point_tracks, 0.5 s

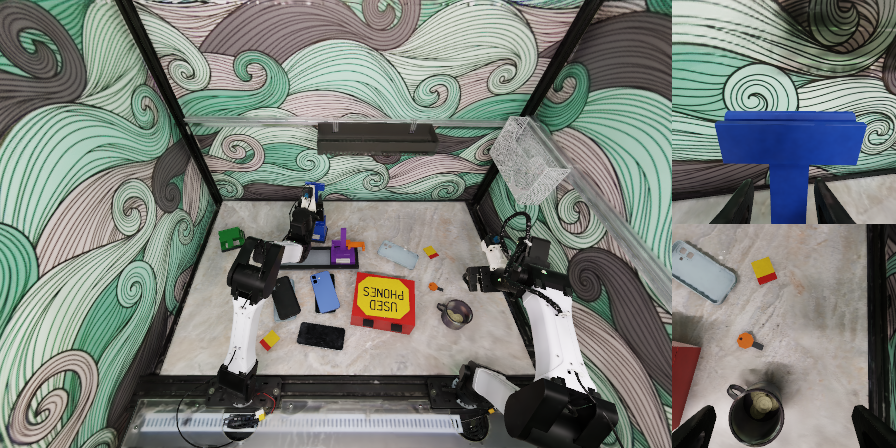R 422 153 791, -3 14 99, 100 -5 3, 93. L -81 -102 1009, 14 -79 60, 99 11 -9, 44. Camera 894, 1 -64 -77
0: (509.2, 279.7, 0.672)
1: (462.8, 278.0, 0.789)
2: (501.2, 276.0, 0.793)
10: (307.5, 221.7, 0.936)
11: (322.6, 197.1, 1.006)
12: (305.5, 195.4, 1.012)

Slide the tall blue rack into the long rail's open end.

0: (509.1, 279.8, 0.672)
1: (462.8, 278.1, 0.789)
2: (501.2, 276.1, 0.793)
10: (307.6, 223.1, 0.944)
11: (323.0, 199.6, 1.017)
12: (306.0, 197.7, 1.022)
